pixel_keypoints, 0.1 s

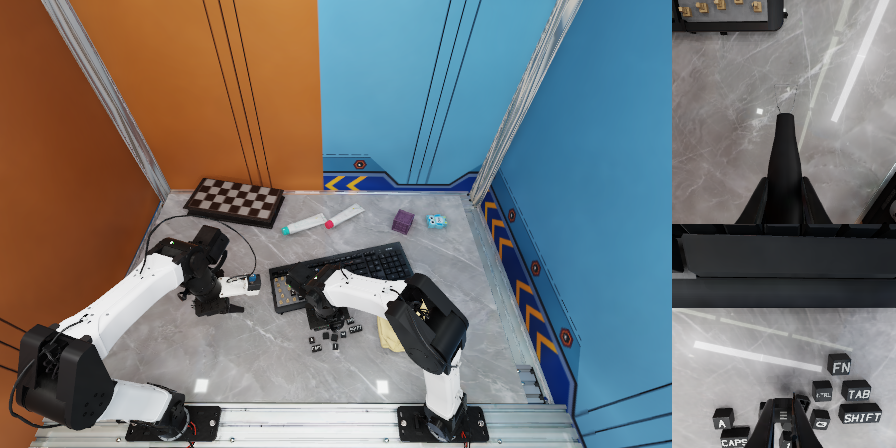R -22 264 886, 2 54 84, 97 -22 12, 14. L -280 205 814, 9 60 79, 24 76 -60, 23. Camera 885, 0 -64 -77

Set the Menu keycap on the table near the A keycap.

R488618490483640493492637493 L369590500389628508388617491
